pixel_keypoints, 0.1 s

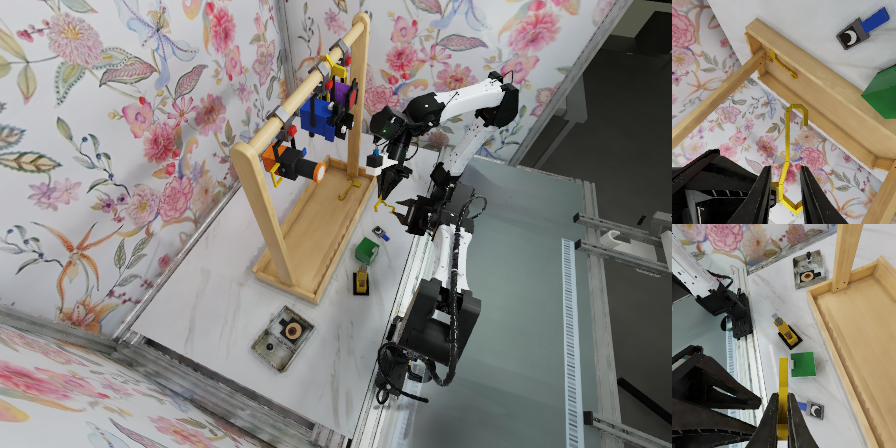R 132 -83 814, -29 95 14, -76 -32 57, 8. L 180 -43 829, -53 -27 80, -28 95 14, 26. Camera 883, -1 -56 -83

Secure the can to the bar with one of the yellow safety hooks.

R560394500550457503543455497 L596496491560492494566465492
